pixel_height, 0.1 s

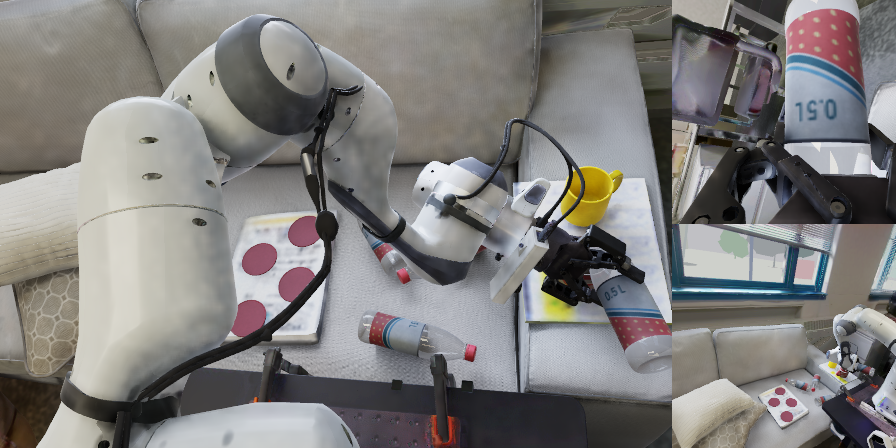R 222 830 341, 79 33 -51, -47 87 -17, 66. Camera 1069, -22 82 53, 97 26 0

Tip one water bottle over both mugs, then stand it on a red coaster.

R624293228494496501460
